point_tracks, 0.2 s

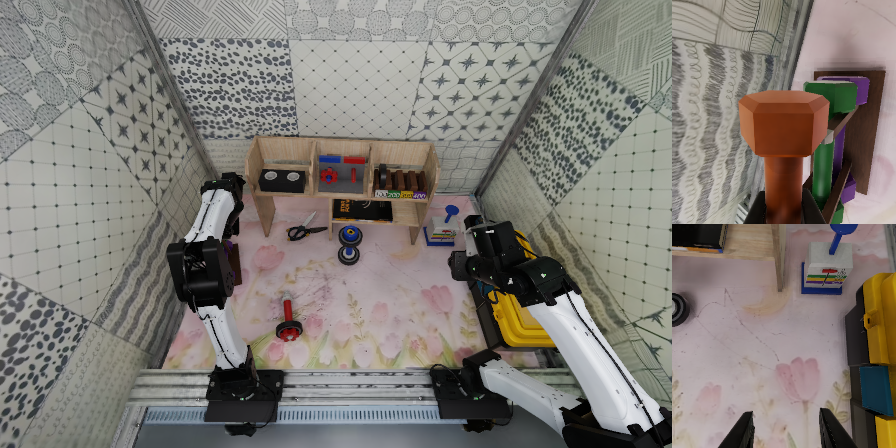R 318 97 703, -1 2 100, 100 -1 1, 42. L -388 41 869, -57 50 66, 80 16 58, 20. Camera 881, 1 -62 -78
0: (485.8, 268.6, 0.583)
1: (447.5, 262.0, 0.702)
2: (471.6, 261.8, 0.703)
10: (225.4, 217.5, 0.790)
11: (220.5, 237.6, 0.880)
12: (207.2, 235.9, 0.857)

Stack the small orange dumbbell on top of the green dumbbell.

0: (485.8, 268.6, 0.583)
1: (447.5, 261.9, 0.702)
2: (471.9, 261.7, 0.703)
10: (233.8, 222.6, 0.819)
11: (214.1, 240.9, 0.880)
12: (208.2, 239.1, 0.865)
